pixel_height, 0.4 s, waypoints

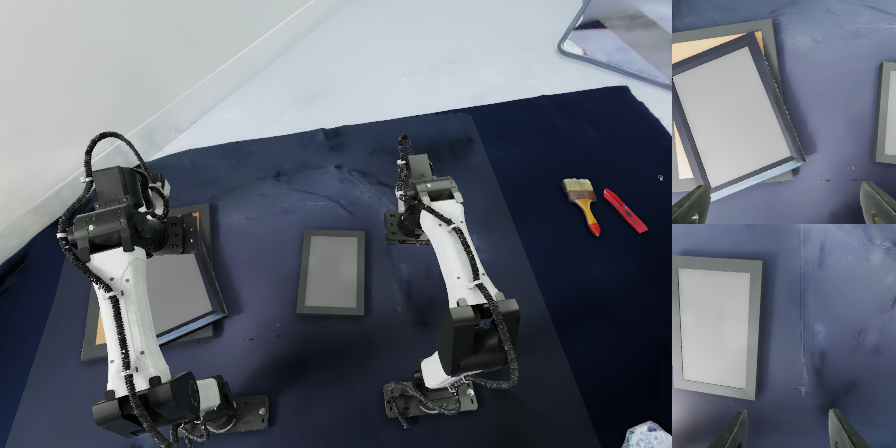R 127 781 488, -13 96 25, 99 13 5, 51. L -338 668 420, -6 87 49, 100 2 8, 94. Camera 982, -2 83 56, 100 2 0

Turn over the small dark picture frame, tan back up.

R362259084467507493499
